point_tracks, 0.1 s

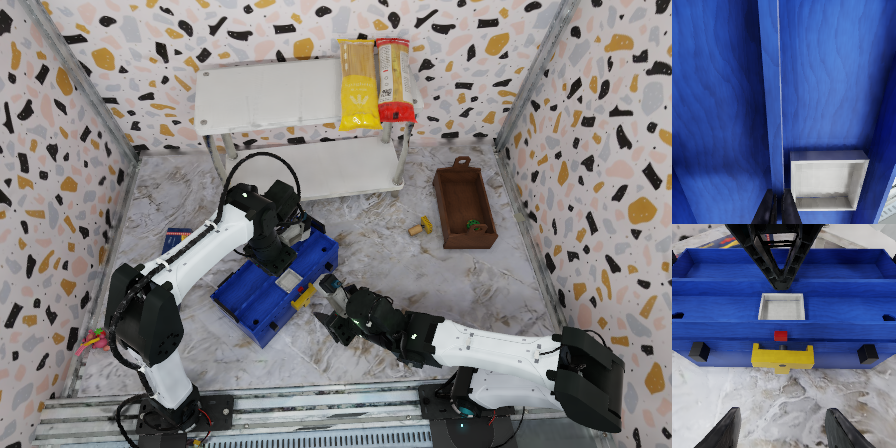R -19 175 856, -66 -13 74, 62 -65 44, 57. L -132 105 904, 10 55 83, 77 49 -41, 6. Camera 949, 0 -53 -85
0: (367.1, 323.1, 0.767)
1: (315.6, 319.0, 0.839)
2: (338.4, 292.5, 0.873)
10: (264.9, 243.2, 0.805)
11: (281.9, 273.3, 0.899)
12: (273.8, 267.3, 0.910)

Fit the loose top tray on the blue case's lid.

0: (367.1, 323.2, 0.767)
1: (315.6, 319.1, 0.839)
2: (338.5, 292.5, 0.873)
10: (263.4, 240.9, 0.808)
11: (279.1, 270.5, 0.903)
12: (272.9, 265.7, 0.911)
